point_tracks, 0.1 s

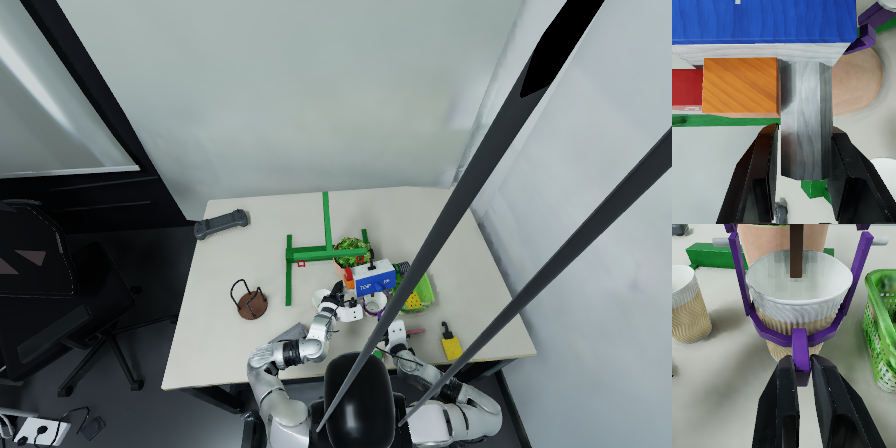R 141 302 947, -29 -50 82, 95 -22 20, 9. L 18 193 936, 31 -52 80, 10 85 51, 24. Camera 1023, -1 -62 -78
0: (399.4, 354.6, 0.849)
1: (377.3, 323.0, 0.944)
2: (385.9, 320.4, 0.950)
10: (328.9, 317.0, 0.840)
11: (342.5, 292.5, 0.947)
12: (341.2, 281.7, 0.924)

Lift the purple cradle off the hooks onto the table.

0: (402.4, 361.5, 0.850)
1: (381.3, 329.9, 0.948)
2: (387.2, 328.0, 0.952)
10: (328.9, 317.0, 0.840)
11: (342.1, 289.5, 0.941)
12: (341.5, 284.6, 0.930)
